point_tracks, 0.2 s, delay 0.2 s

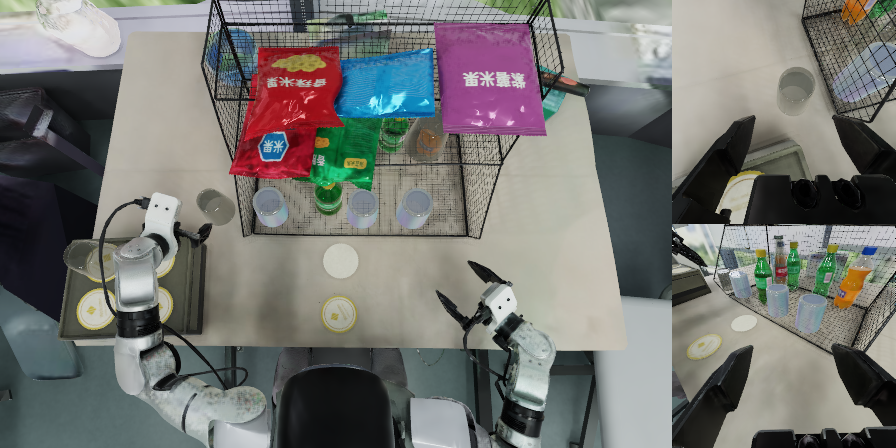R 231 109 721, -60 -60 52, 77 -62 17, 82. L -295 -7 762, 18 -40 90, 96 26 -7, 81. Camera 843, -1 -26 -96
0: (509.3, 327.7, 0.658)
1: (437.4, 298.2, 0.713)
2: (475.2, 264.1, 0.730)
10: (153.7, 247.8, 0.654)
11: (213.5, 227.0, 0.758)
12: (166.7, 214.0, 0.765)

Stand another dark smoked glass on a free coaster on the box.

0: (509.2, 327.8, 0.658)
1: (437.2, 298.3, 0.712)
2: (475.2, 264.1, 0.730)
10: (159.0, 244.4, 0.659)
11: (218.3, 225.6, 0.764)
12: (171.9, 212.8, 0.773)
